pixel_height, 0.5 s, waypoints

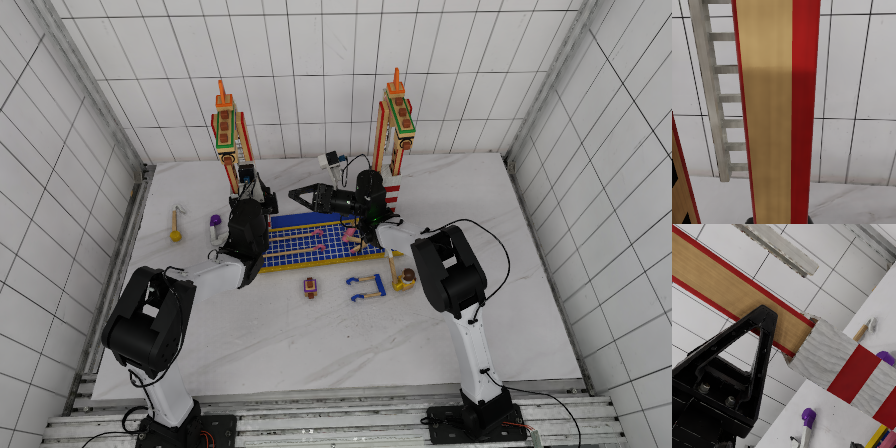R -95 750 580, -99 -2 17, 8 82 57, 53. L -193 715 605, -14 2 99, 99 1 14, 15. Camera 933, 0 83 55, 100 0 0

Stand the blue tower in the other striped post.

R296195183501500500501 L255184195496500502485
